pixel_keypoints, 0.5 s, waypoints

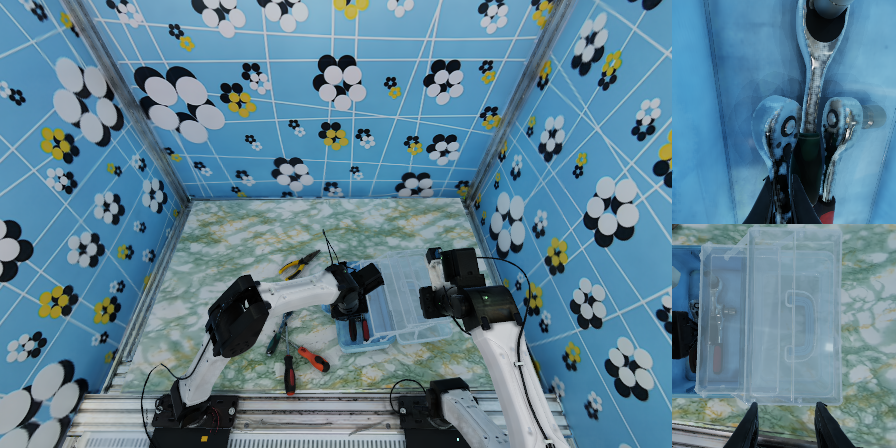R 230 182 731, -6 21 98, 99 -11 8, 39. L 43 262 905, 11 50 86, 98 -18 -2, 14. Camera 901, -1 -63 -77

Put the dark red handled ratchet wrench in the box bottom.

R616615500582615499607610500 L510614497517629498511631498
